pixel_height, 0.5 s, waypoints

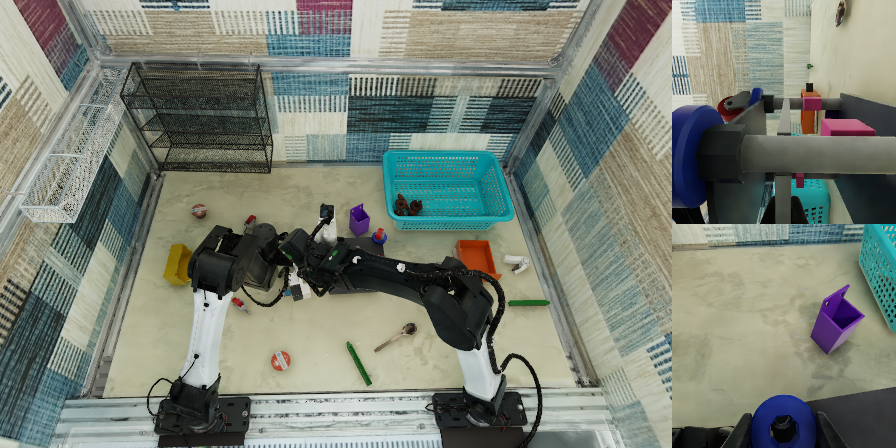R -6 845 541, 9 57 81, 100 -2 -9, 37. L 6 900 509, 99 0 -16, 1 100 2, 6. Camera 982, 1 82 57, 100 -1 0

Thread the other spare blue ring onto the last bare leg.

R328239136500501501493 L333262082500500500494
